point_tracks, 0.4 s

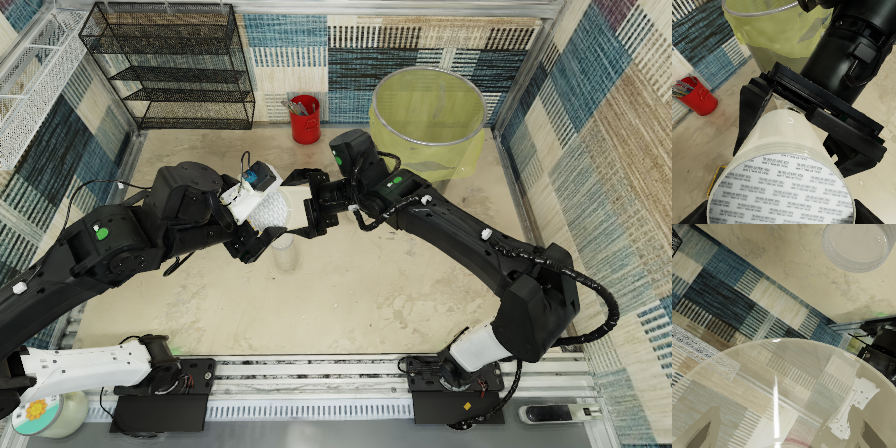R -95 -29 696, -87 18 45, 21 98 1, 82. L -121 -21 623, 53 -20 82, 61 77 -21, 86. Camera 842, 1 -52 -85
0: (341.6, 195.7, 0.642)
1: (280.9, 183.1, 0.696)
2: (291.8, 235.0, 0.697)
10: (207.7, 226.4, 0.524)
11: (283.1, 235.7, 0.612)
12: (247.9, 189.0, 0.634)

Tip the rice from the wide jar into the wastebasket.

0: (341.8, 195.7, 0.642)
1: (283.3, 193.8, 0.696)
2: (289.8, 224.5, 0.696)
10: (203.5, 224.0, 0.519)
11: (271.9, 228.9, 0.613)
12: (255.5, 195.1, 0.620)
